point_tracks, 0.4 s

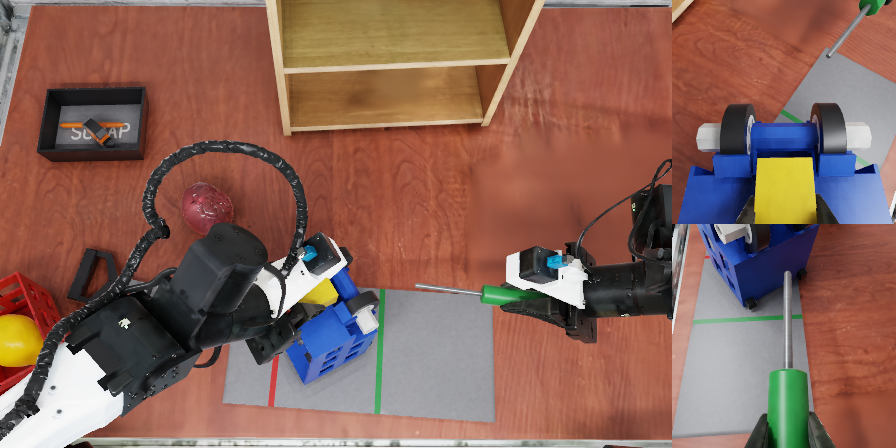R 211 88 749, -77 14 63, 14 -92 37, 22. L -32 86 719, 61 -3 79, 49 80 -35, 30. Camera 855, 0 -37 -93
0: (617.1, 290.3, 0.673)
1: (511.5, 314.3, 0.741)
2: (512.7, 280.8, 0.756)
10: (230.6, 313.7, 0.623)
11: (318.4, 317.0, 0.710)
12: (297.6, 280.5, 0.727)

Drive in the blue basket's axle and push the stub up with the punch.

0: (623.9, 276.8, 0.649)
1: (515.1, 298.3, 0.720)
2: (514.8, 281.3, 0.727)
10: (233.8, 271.8, 0.619)
11: (329.0, 291.1, 0.690)
12: (326.9, 273.9, 0.697)
